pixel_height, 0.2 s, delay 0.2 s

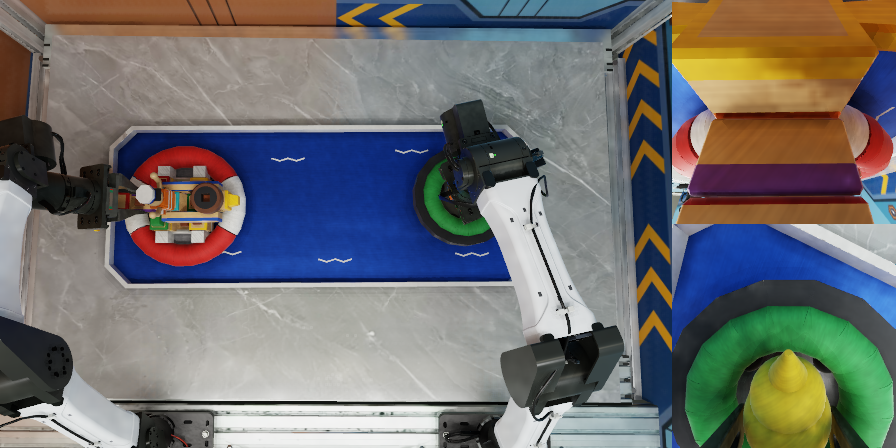R 239 784 131, 23 97 4, 38 -5 -92, 56. L -342 788 113, 50 86 1, 0 -1 100, 31. Camera 860, 1 100 10, 100 -1 0

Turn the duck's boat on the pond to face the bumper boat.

R480199087506539497459 L138203072500500500469
